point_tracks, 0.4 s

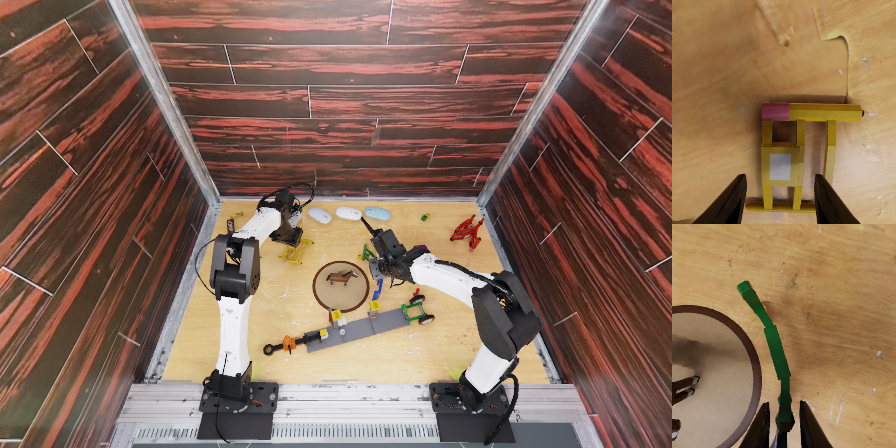R 143 140 939, -13 15 98, 97 -20 16, 24. L -165 65 1048, 9 42 91, 94 26 -21, 47. Camera 911, 0 -62 -78
0: (391.1, 266.0, 0.822)
1: (373.2, 267.8, 0.936)
2: (385.6, 264.8, 0.943)
10: (282.9, 228.4, 0.940)
11: (299.5, 244.0, 1.041)
12: (283.0, 239.1, 1.055)

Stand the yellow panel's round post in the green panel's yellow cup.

0: (391.1, 266.0, 0.822)
1: (373.1, 267.9, 0.936)
2: (385.7, 264.8, 0.943)
10: (284.8, 230.7, 0.954)
11: (301.0, 245.8, 1.056)
12: (285.0, 240.7, 1.070)
